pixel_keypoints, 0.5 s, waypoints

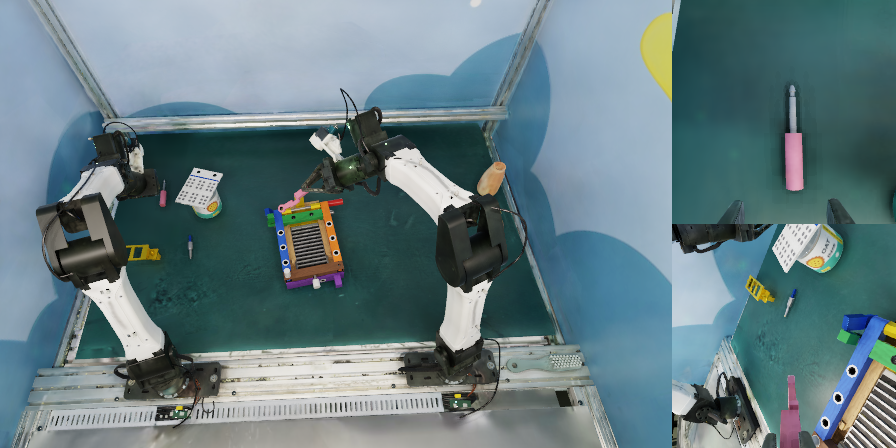R -62 -82 905, -86 29 41, 44 1 90, 10. L -503 -101 1076, -8 0 100, 99 -13 8, 41. Camera 946, 0 -54 -84

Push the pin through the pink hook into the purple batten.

R519418499470446502474447493 L302448527332453525306458523
